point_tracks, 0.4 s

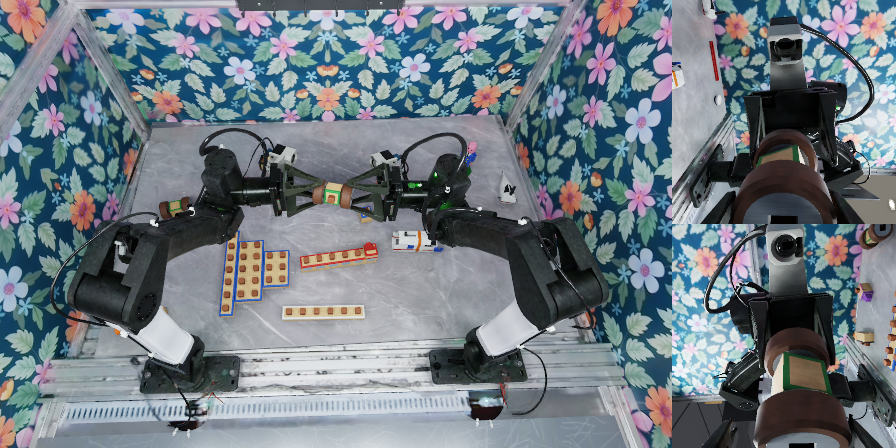R 35 -60 753, -100 0 -3, -2 58 81, 66. L -40 -67 765, 100 -3 4, 2 -52 -86, 52. Camera 877, 1 -51 -86
0: (413.3, 193.9, 0.757)
1: (354.9, 179.4, 0.719)
2: (352.3, 207.1, 0.788)
10: (256.8, 192.2, 0.761)
11: (315.8, 179.9, 0.735)
12: (316.8, 200.9, 0.796)

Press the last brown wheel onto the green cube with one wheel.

0: (411.1, 199.3, 0.764)
1: (354.1, 179.7, 0.728)
2: (350.2, 214.1, 0.783)
10: (257.2, 191.8, 0.760)
11: (316.6, 186.4, 0.750)
12: (317.0, 195.3, 0.777)
